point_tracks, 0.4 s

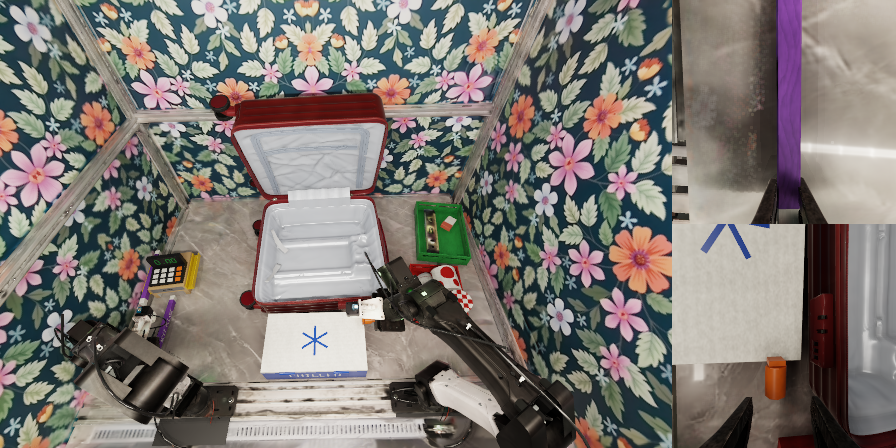R 103 244 779, -37 42 83, -3 -90 44, 44. L -519 365 832, -2 40 92, 100 -8 5, 14. Camera 897, -2 -64 -77
0: (398.7, 306.9, 0.680)
1: (375.5, 327.6, 0.765)
2: (373.3, 303.0, 0.793)
10: (127.5, 351.8, 0.722)
11: (160.4, 350.9, 0.833)
12: (148.3, 352.1, 0.831)

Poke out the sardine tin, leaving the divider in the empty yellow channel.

0: (398.8, 306.9, 0.680)
1: (375.5, 327.7, 0.765)
2: (373.3, 303.0, 0.793)
10: (130.0, 345.8, 0.734)
11: (158.8, 347.3, 0.844)
12: (151.6, 348.2, 0.842)
